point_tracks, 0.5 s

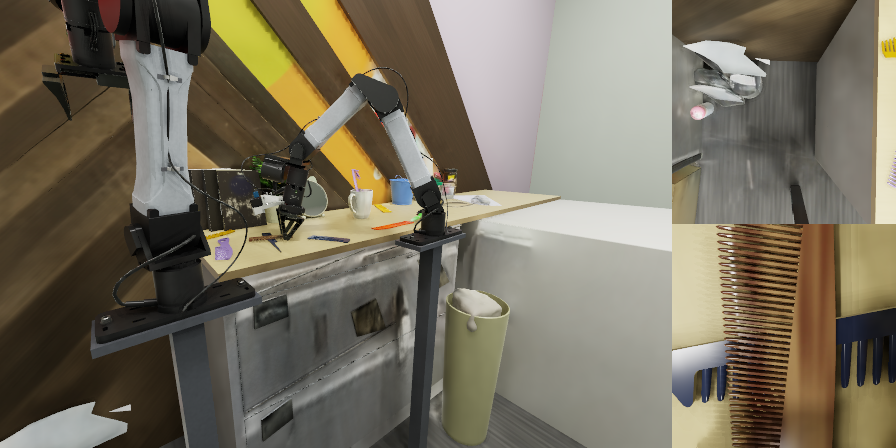R -147 28 855, -23 96 15, -29 -21 93, 66. L -433 -202 546, -27 80 54, 78 -15 60, 92. Camera 230, -1 -97 -22
0: (294.0, 193.2, 0.837)
1: (287.5, 237.2, 0.815)
2: (283.7, 230.0, 0.895)
10: (91.6, 42.2, 0.481)
11: (139.4, 117.4, 0.579)
12: (63.0, 112.8, 0.512)

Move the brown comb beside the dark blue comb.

0: (294.4, 195.8, 0.839)
1: (288.1, 239.8, 0.816)
2: (284.3, 232.4, 0.897)
10: (91.6, 42.0, 0.481)
11: (139.4, 117.3, 0.579)
12: (63.0, 112.6, 0.512)
